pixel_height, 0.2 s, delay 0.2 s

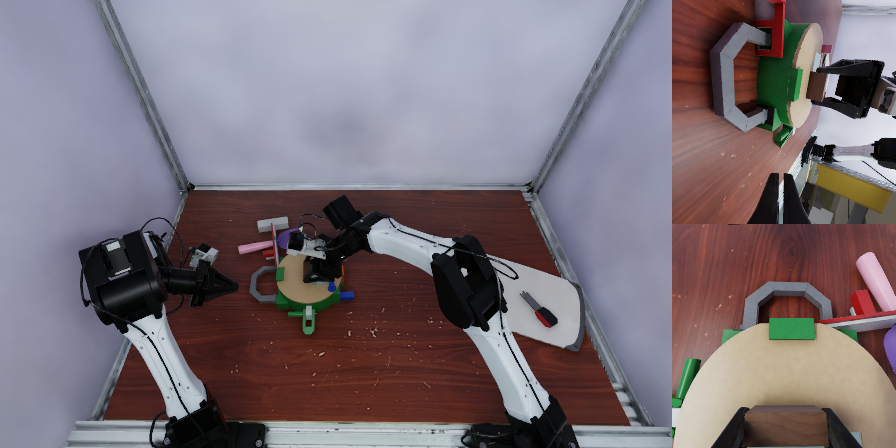R -85 787 531, -70 72 -3, -4 0 100, 46. L -261 770 475, 89 43 14, 41 -90 14, 5. Camera 862, -1 75 66, 100 2 0

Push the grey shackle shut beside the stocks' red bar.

R307270079500498502454 L233287092500500500499
